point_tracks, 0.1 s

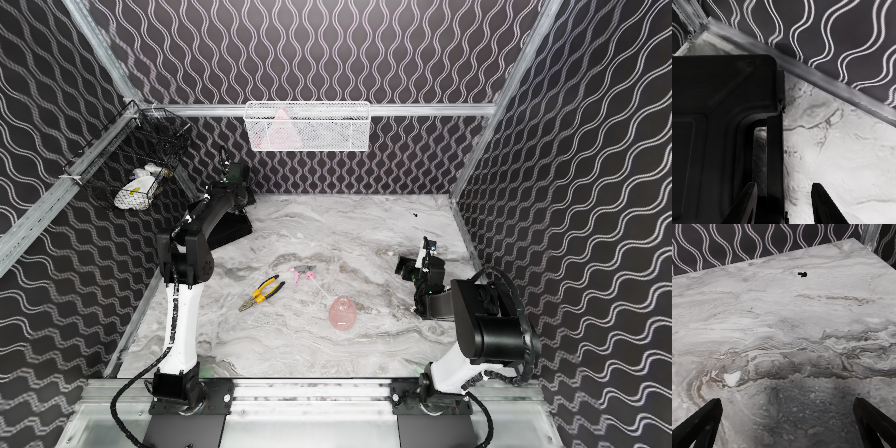R 269 123 859, 7 -39 92, 98 20 0, 93. L -371 -85 969, -32 4 94, 86 -39 31, 40. Camera 799, 0 -63 -78
0: (423.0, 280.7, 0.748)
1: (398.2, 256.6, 0.858)
2: (430.6, 263.2, 0.859)
10: (238.8, 197.7, 0.856)
11: (247.6, 199.4, 0.978)
12: (232.4, 205.0, 0.960)

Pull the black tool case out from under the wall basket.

10: (237.2, 197.5, 0.868)
11: (245.9, 199.9, 0.991)
12: (230.8, 205.4, 0.972)
